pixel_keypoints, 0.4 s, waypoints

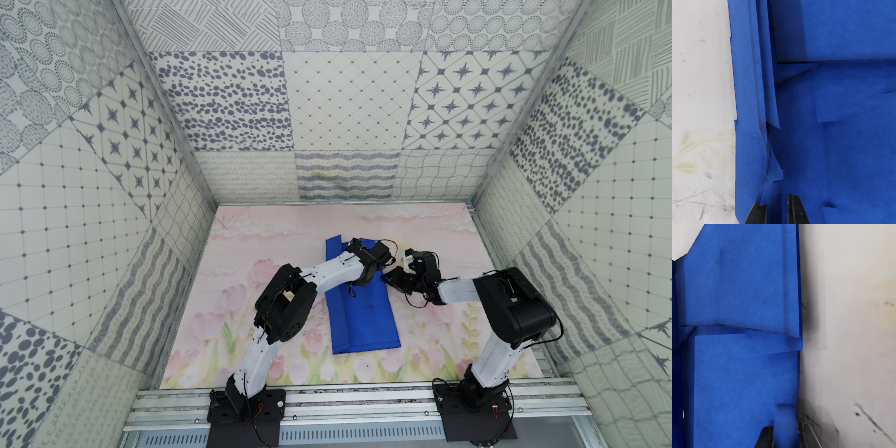R 176 192 968, -62 4 78, 69 51 52, 11. L 23 172 930, -29 19 94, 93 27 24, 11. Camera 890, 1 -64 -77

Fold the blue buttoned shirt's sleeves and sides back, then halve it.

R577584495548575497551578491 L522571505513569505507568508
